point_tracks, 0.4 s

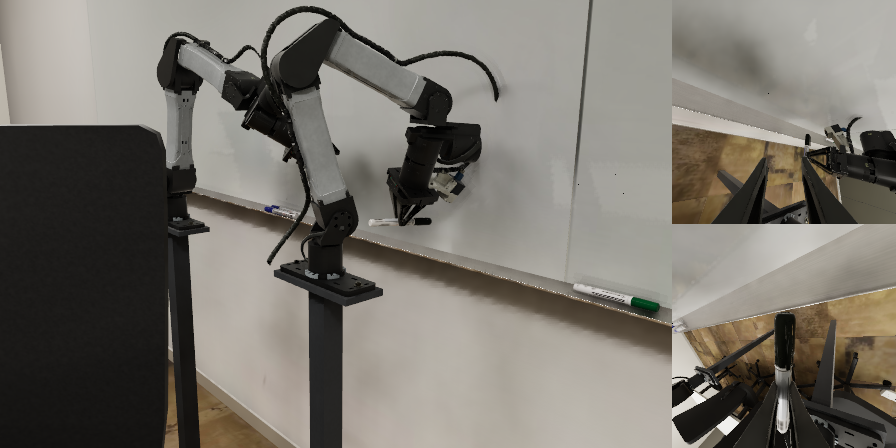R 129 -11 1138, -18 78 60, 36 62 -70, 13. L -14 -147 1255, 84 44 31, 53 -57 -62, 36. Camera 330, 0 -98 -22
0: (417.9, 167.3, 1.066)
1: (398.0, 213.3, 1.149)
2: (405.2, 223.4, 1.126)
10: (281.9, 129.2, 1.218)
11: (336.6, 148.1, 1.238)
12: (323.1, 164.6, 1.273)

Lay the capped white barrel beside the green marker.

0: (440.4, 174.0, 1.025)
1: (422.4, 227.0, 1.096)
2: (423.7, 232.7, 1.079)
10: (282.1, 129.1, 1.216)
11: (336.9, 148.2, 1.236)
12: (323.4, 164.7, 1.271)
